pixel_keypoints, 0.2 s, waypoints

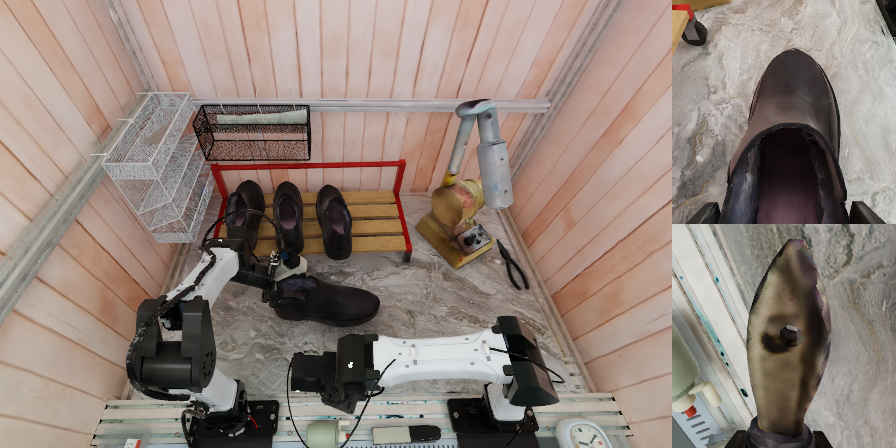R 13 350 686, -6 52 85, 33 -80 51, 33. L -89 160 797, 84 33 42, 4 75 -66, 67. Camera 871, 1 -64 -77

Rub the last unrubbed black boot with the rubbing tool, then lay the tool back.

R512719516500738520506728495 L421564499466593517466570483
